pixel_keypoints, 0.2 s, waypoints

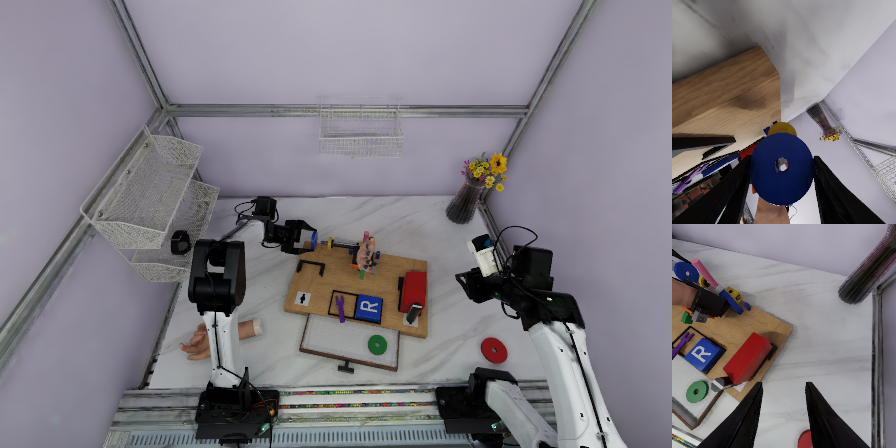R 339 131 758, -25 -8 97, 94 -25 22, 41. L -82 53 972, 80 18 57, 14 -98 12, 62. Camera 883, 1 -63 -77

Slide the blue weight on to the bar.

R668596500619582499641570501 L444516518478510516476541517
